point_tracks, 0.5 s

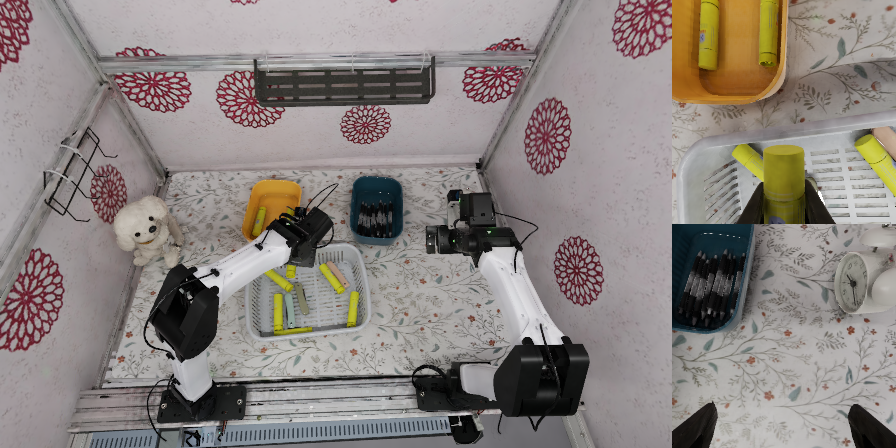R 283 35 888, -3 -1 100, 100 -4 3, 91. L -117 81 943, -19 15 97, 97 17 16, 24. Camera 951, 1 -55 -83
0: (465.7, 240.0, 0.768)
1: (425.4, 238.5, 0.887)
2: (468.3, 236.6, 0.890)
10: (296.5, 250.7, 0.827)
11: (301.0, 255.3, 0.947)
12: (284.8, 252.7, 0.940)

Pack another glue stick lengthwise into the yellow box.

0: (465.7, 240.0, 0.768)
1: (425.2, 238.5, 0.887)
2: (468.5, 236.6, 0.890)
10: (283.1, 223.1, 0.849)
11: (289.7, 230.6, 0.968)
12: (278.0, 228.2, 0.965)
